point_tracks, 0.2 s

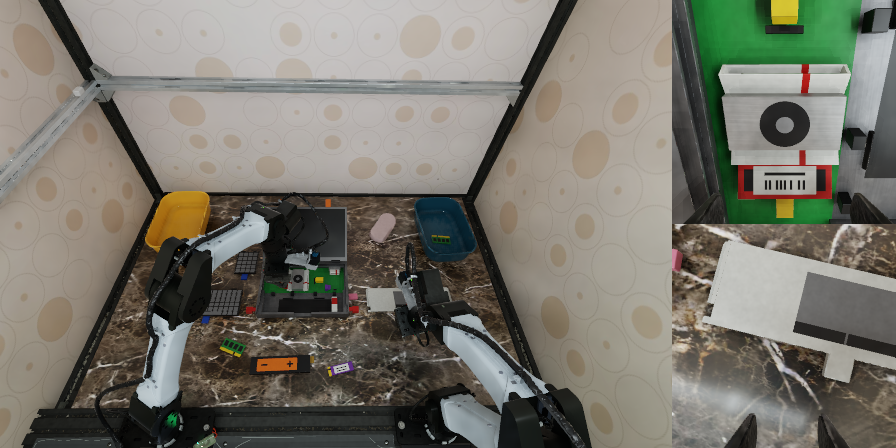R 182 244 856, -14 27 95, 96 -19 20, 37. L -150 145 950, 7 64 76, 1 76 -65, 71. Camera 875, 2 -65 -76
0: (424.5, 317.6, 0.742)
1: (396.0, 320.5, 0.851)
2: (416.1, 315.1, 0.862)
10: (275.0, 249.8, 0.859)
11: (282.4, 288.1, 0.921)
12: (285.3, 260.9, 0.979)

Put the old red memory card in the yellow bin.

0: (424.5, 317.6, 0.742)
1: (395.8, 320.5, 0.850)
2: (416.3, 315.1, 0.862)
10: (275.0, 251.1, 0.863)
11: (282.4, 289.2, 0.925)
12: (285.2, 261.8, 0.985)
